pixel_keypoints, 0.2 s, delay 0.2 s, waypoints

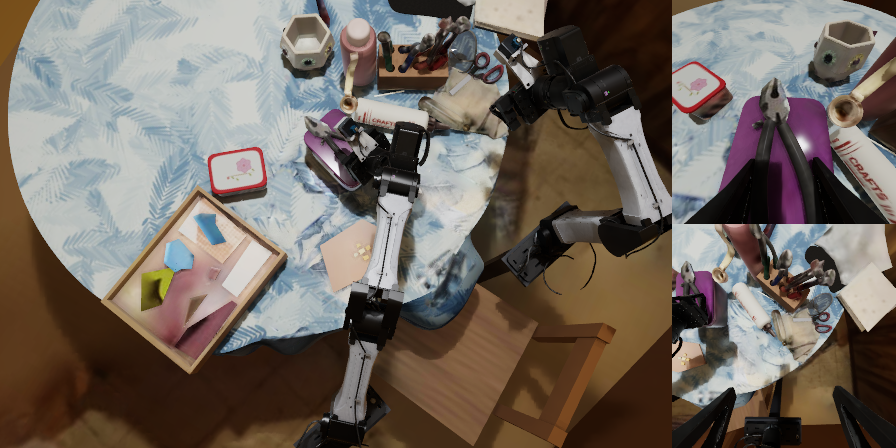R 335 -246 1154, -31 -16 94, 75 -65 13, 95. L 26 -169 1329, -58 -41 70, 67 -73 13, 57. Camera 1387, -1 -18 -98

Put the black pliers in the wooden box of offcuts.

L543411474513374474501392478
